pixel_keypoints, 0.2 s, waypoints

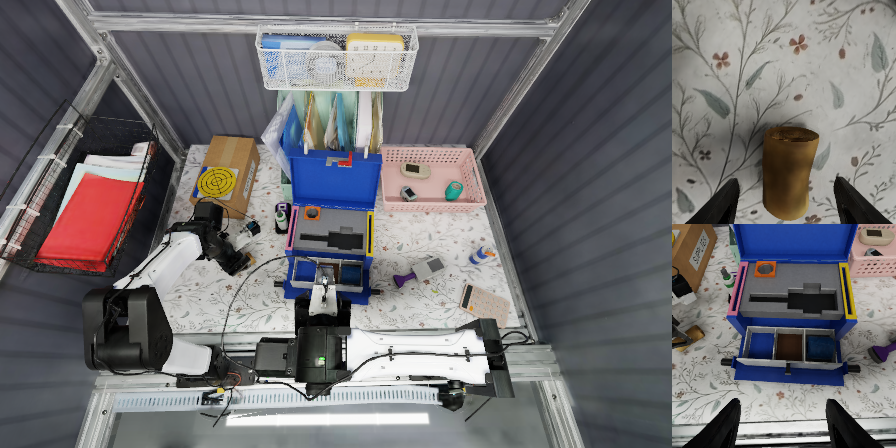R -28 157 608, -2 -35 94, 100 5 4, 61. L -290 105 846, 16 33 93, 69 64 -34, 70. Camera 850, 1 -46 -89

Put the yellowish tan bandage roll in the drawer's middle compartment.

R502654450481602469523601462 L386543528414570527400543523
